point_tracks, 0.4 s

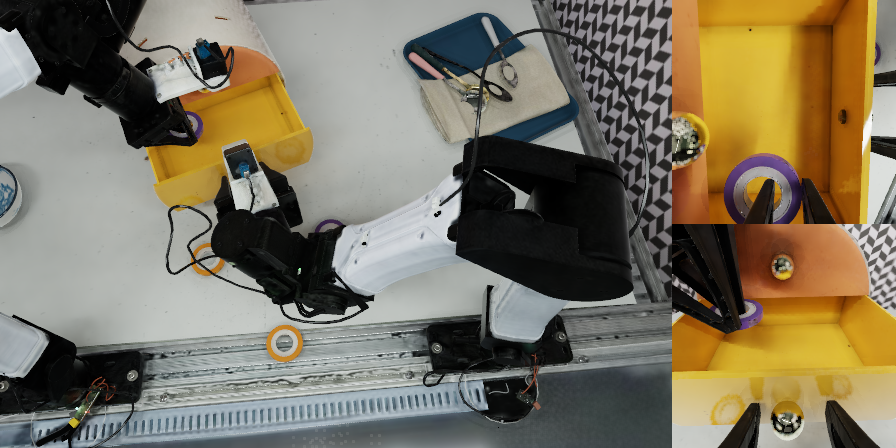R -127 -64 659, -38 -70 61, 92 -36 16, 50. L -205 -125 641, 34 26 91, 42 82 -39, 19. Camera 713, -1 -42 -91
0: (270.0, 239.8, 0.586)
1: (220.9, 186.8, 0.653)
2: (268.5, 169.5, 0.664)
10: (118.6, 86.5, 0.532)
11: (189.5, 143.2, 0.633)
12: (181.2, 122.0, 0.648)

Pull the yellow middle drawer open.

0: (269.4, 241.1, 0.590)
1: (220.6, 189.5, 0.659)
2: (267.6, 171.6, 0.669)
10: (142.2, 103.5, 0.568)
11: (203.1, 153.6, 0.672)
12: (195.4, 135.1, 0.685)
